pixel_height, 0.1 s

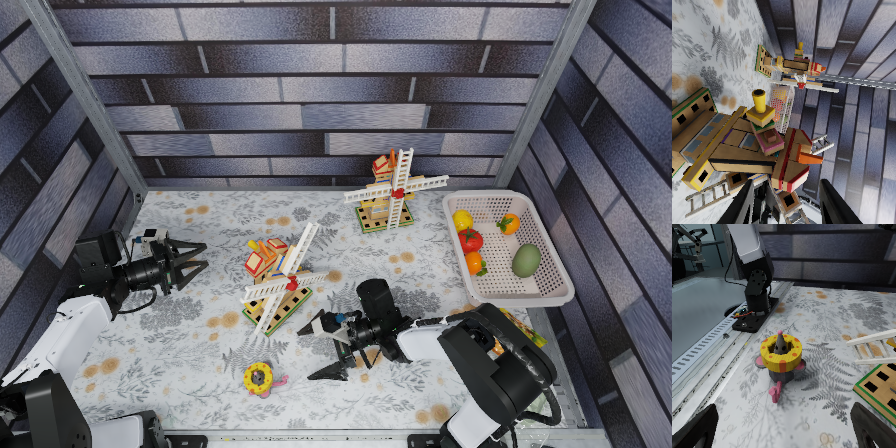R -59 772 285, -94 21 -28, -28 3 96, 91. L -286 653 450, 82 24 53, 15 -97 21, 45. Camera 874, 0 77 64, 100 0 0

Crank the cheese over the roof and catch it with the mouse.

R309353115500498501500 L196256228502498502501
